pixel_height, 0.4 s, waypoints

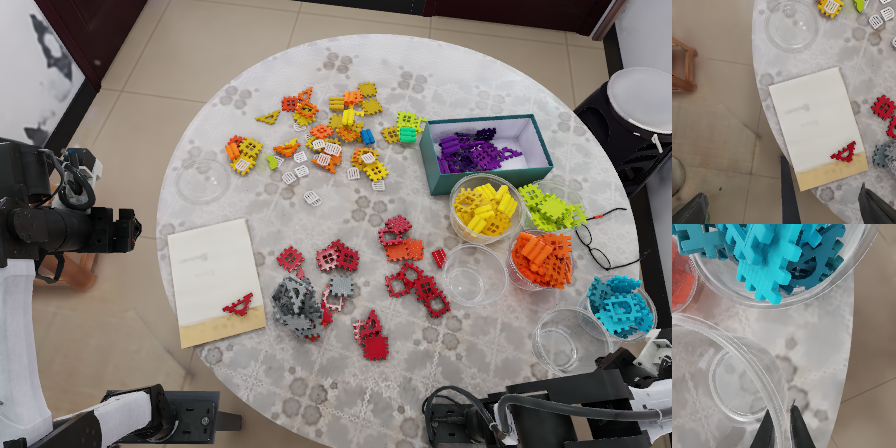R 528 820 115, 10 89 45, 72 25 -65, 8. L -354 613 292, 2 89 45, 100 -2 -2, 92. Camera 927, 2 90 44, 100 -2 0

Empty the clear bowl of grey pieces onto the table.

R596365086500502505492 L106228314500500500500
